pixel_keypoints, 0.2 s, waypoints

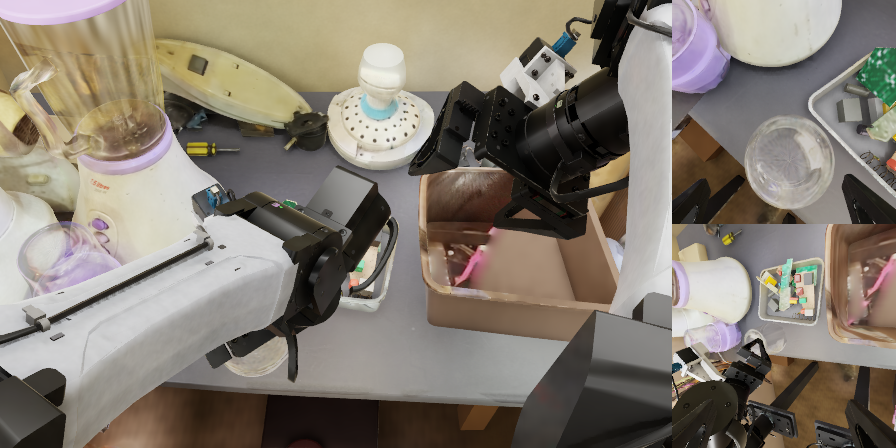R 110 -28 526, -49 31 81, 83 45 33, 95. L -93 83 636, -37 18 91, 79 -45 41, 95. Camera 665, 0 -62 -78

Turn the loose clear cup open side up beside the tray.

R740363500575403500675496500 L448597494464573495370654500
